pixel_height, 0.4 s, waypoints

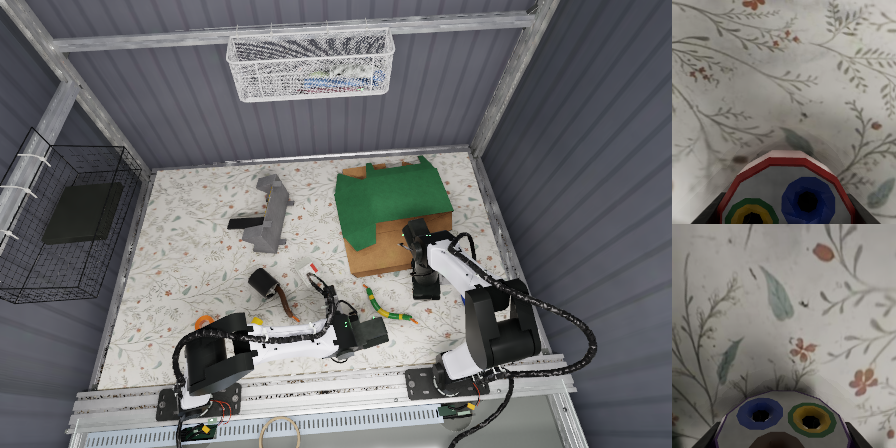R 229 927 339, 15 99 -2, -6 -1 -100, 64. L -11 944 247, -8 88 47, 97 -5 25, 64. Camera 962, -1 86 51, 100 1 0

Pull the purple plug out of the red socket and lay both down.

R425288033502499497458 L332323017502499506459
